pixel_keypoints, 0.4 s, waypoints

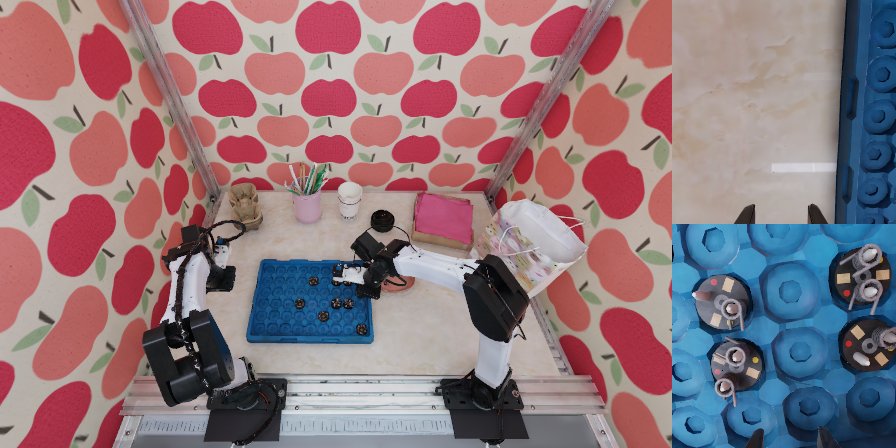R 76 210 896, -28 57 77, 20 -75 63, 25. L -319 178 834, 0 43 90, 100 2 -1, 26. Camera 875, 0 -63 -78

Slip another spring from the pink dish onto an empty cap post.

R566543542552585528547572519 L375575500400592500382591500
